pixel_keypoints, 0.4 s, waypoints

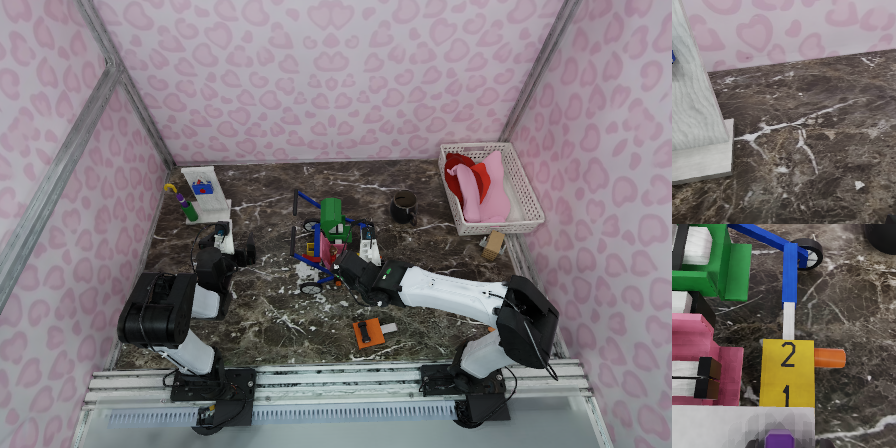R 82 108 949, 1 -18 98, 100 -5 -2, 28. L -289 32 1036, 2 -67 74, 100 6 3, 95. Camera 986, 0 -55 -83

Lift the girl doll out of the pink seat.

R536591453520565458543564459
